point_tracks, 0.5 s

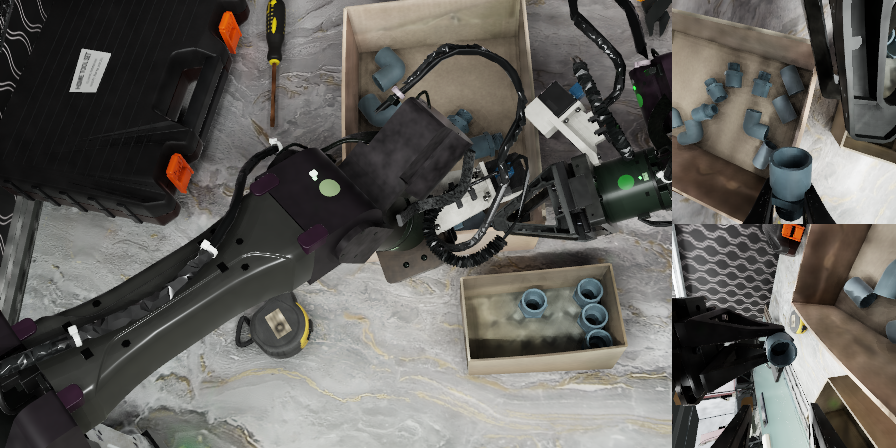R 171 -2 737, -87 29 40, 45 9 89, 42. L 95 -1 761, 43 4 90, 32 93 -20, 23. Camera 868, -15 -36 -92
0: (640.3, 183.6, 0.689)
1: (504.7, 218.6, 0.710)
2: (520.0, 224.7, 0.765)
10: (386.9, 217.5, 0.653)
11: (438.8, 243.2, 0.757)
12: (424.0, 203.8, 0.765)

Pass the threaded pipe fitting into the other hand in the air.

0: (631.7, 170.1, 0.693)
1: (498.3, 204.8, 0.702)
2: (507.9, 211.3, 0.761)
10: (383.2, 221.0, 0.640)
11: (443.1, 240.0, 0.741)
12: (435.8, 208.2, 0.746)
